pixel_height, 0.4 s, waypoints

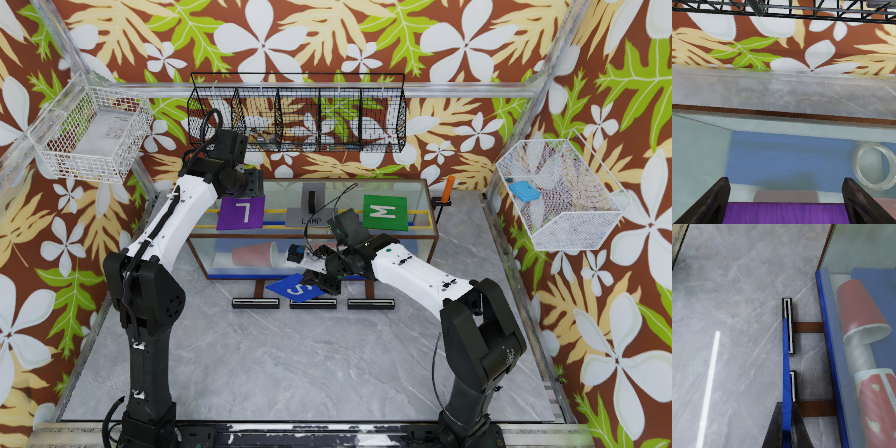R -75 732 429, -73 68 6, 4 -5 100, 4. L -242 659 668, -4 76 64, 100 0 6, 75. Camera 895, 0 77 63, 100 0 0

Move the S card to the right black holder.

R341282162498501439496 L244187236500500500499
